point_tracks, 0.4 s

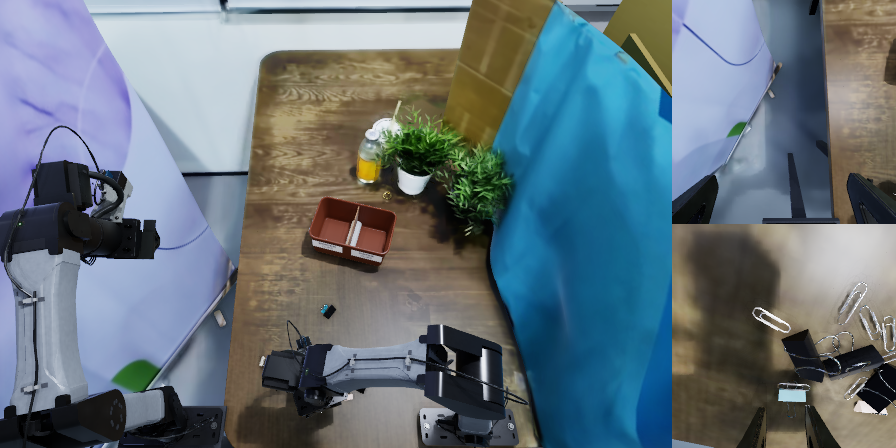R -38 378 872, -5 56 83, 94 -26 23, 28. L -380 32 753, -1 10 99, 100 1 1, 92. Camera 965, 1 -55 -84
0: (319.2, 386.9, 0.773)
1: (307.8, 404.0, 0.867)
2: (329.1, 395.9, 0.878)
10: (93.5, 236.4, 0.634)
11: (161.5, 241.5, 0.754)
12: (100.7, 240.8, 0.752)

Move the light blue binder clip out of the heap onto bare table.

0: (318.5, 388.1, 0.782)
1: (309.6, 405.3, 0.876)
2: (330.3, 397.3, 0.885)
10: (93.4, 236.3, 0.634)
11: (161.5, 241.3, 0.754)
12: (100.6, 240.6, 0.752)
